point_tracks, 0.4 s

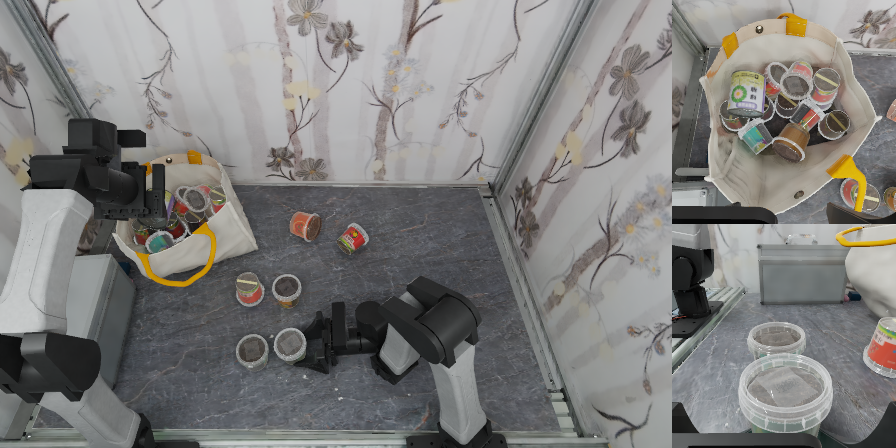R -83 290 891, -99 11 9, -3 -79 61, 51. L -380 -14 785, -4 4 100, 100 -2 4, 74. Camera 895, 2 -62 -78
0: (352.2, 348.3, 0.880)
1: (298.9, 368.4, 0.869)
2: (299.8, 337.3, 0.913)
10: (113.2, 213.2, 0.665)
11: (168.9, 216.4, 0.786)
12: (120.8, 217.5, 0.783)

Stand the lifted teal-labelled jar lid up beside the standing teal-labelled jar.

0: (353.9, 352.0, 0.879)
1: (301.0, 362.8, 0.883)
2: (301.4, 349.5, 0.901)
10: (112.9, 213.1, 0.665)
11: (168.3, 216.4, 0.787)
12: (120.1, 217.4, 0.783)
